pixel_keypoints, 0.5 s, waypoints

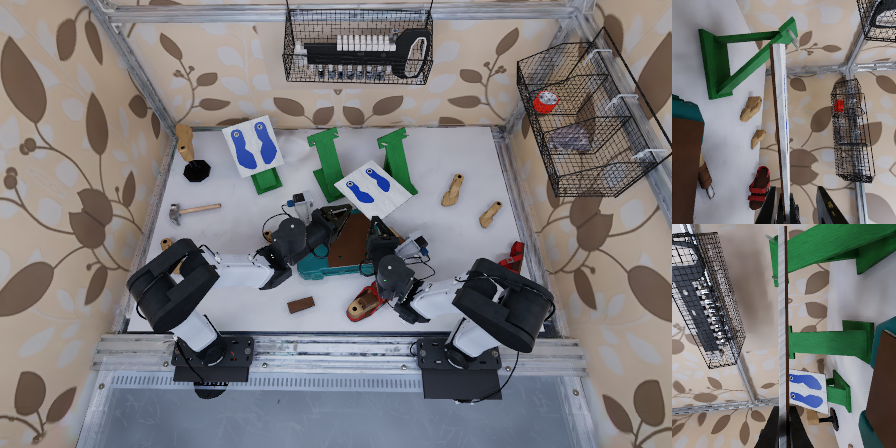R 99 -7 875, -13 -86 50, -7 51 86, 6. L 27 -32 873, 73 -55 41, 11 -50 -86, 26. Camera 947, -2 -47 -88

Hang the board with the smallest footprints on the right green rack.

R544561497538492498536497491 L475522499513473494509490502
